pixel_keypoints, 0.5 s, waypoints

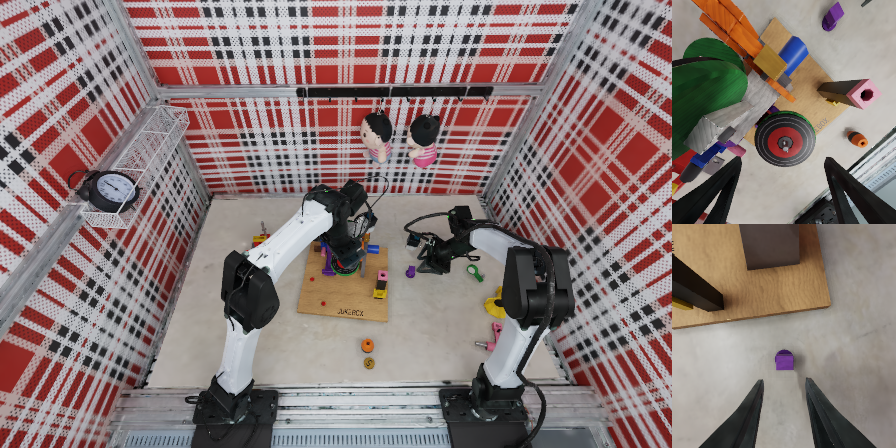R 271 125 942, -49 43 75, 25 -76 60, 45. L 23 84 832, 16 55 82, 58 63 -53, 89. Camera 880, 0 -64 -77

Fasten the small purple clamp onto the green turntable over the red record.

R614541507584577502585548509 L502511500519563503498526497
